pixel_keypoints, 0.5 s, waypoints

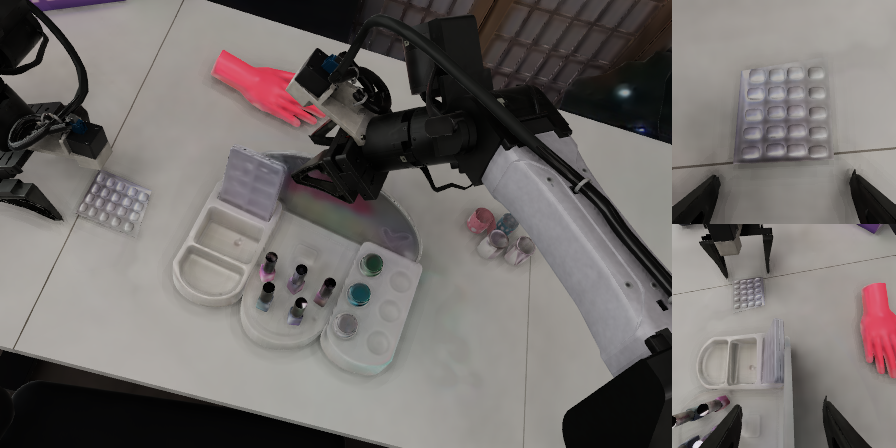R -27 -75 670, -78 6 62, 36 -77 53, 55. L -331 -52 754, 35 59 73, -29 81 -52, 91. Camera 711, 21 -46 -86

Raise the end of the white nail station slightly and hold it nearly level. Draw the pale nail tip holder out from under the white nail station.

R606350433490407437515336435 L144290454193458457243349461
